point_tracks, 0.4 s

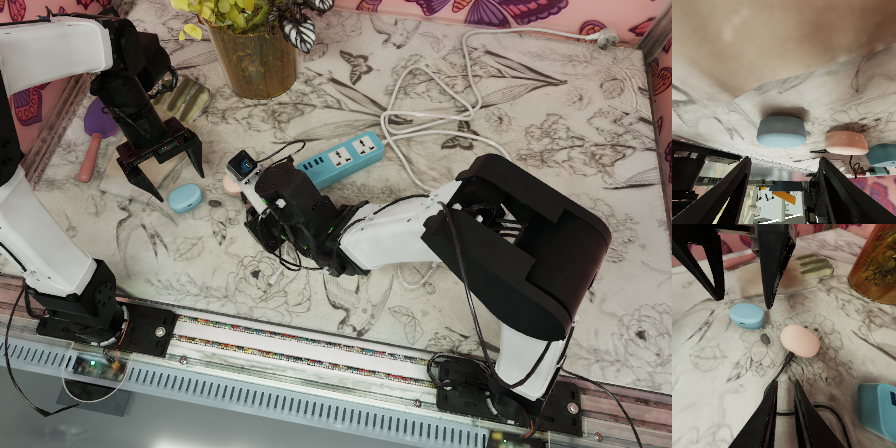R -131 -30 741, -60 -23 76, 66 -69 31, 19. L -259 -68 744, 25 69 68, 80 -54 26, 73. Camera 700, 0 -43 -90
0: (295.0, 222.3, 0.650)
1: (247.4, 213.6, 0.735)
2: (264.4, 197.5, 0.747)
10: (139.0, 120.4, 0.663)
11: (203.5, 167.9, 0.757)
12: (152.9, 197.4, 0.732)

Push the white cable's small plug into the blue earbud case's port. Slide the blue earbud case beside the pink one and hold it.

0: (312.7, 216.9, 0.641)
1: (250.8, 227.8, 0.708)
2: (260.6, 206.4, 0.724)
10: (136.4, 124.4, 0.666)
11: (201.6, 171.1, 0.758)
12: (150.6, 200.3, 0.736)
